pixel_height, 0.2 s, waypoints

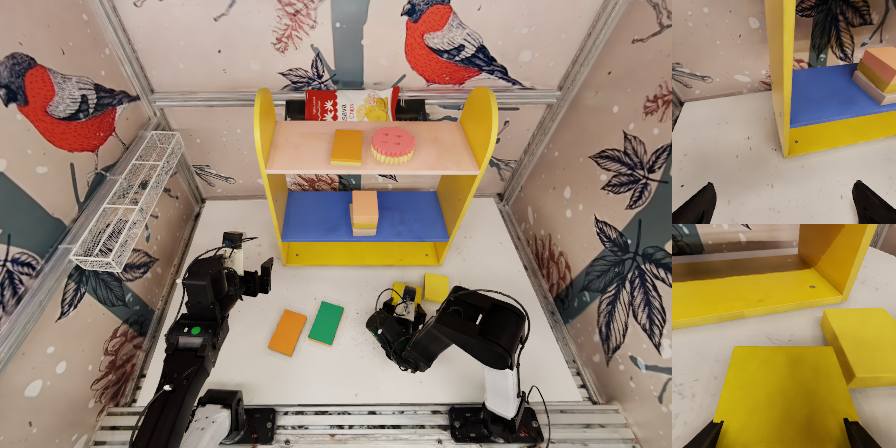R 196 882 430, 28 38 88, 95 -1 -30, 72. L -205 642 427, 19 37 91, 98 0 -20, 93. Camera 898, -1 77 64, 100 1 0

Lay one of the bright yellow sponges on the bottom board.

R406304024497501496459 L251259257500500500501
